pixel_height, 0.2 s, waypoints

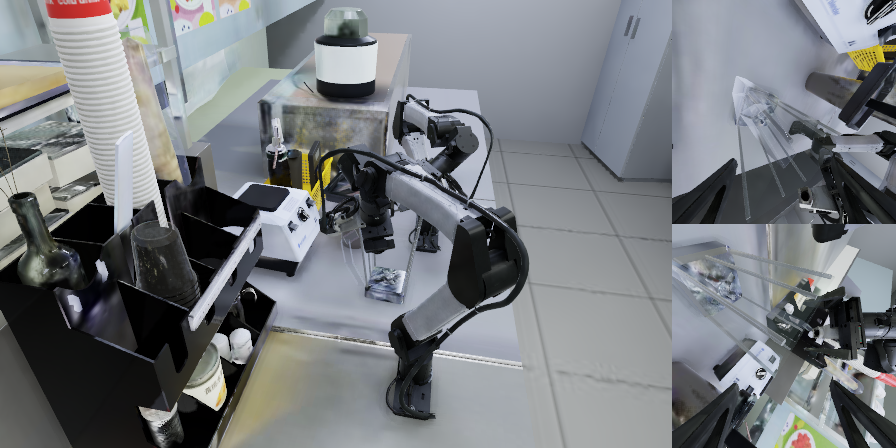R 166 557 989, -73 39 -57, -2 -84 -55, 92. L 83 572 870, 6 83 56, -17 -54 82, 92. Camera 777, 0 54 84, 100 0 0

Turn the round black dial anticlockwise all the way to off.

R404197224489509491500 L365226217495512519493
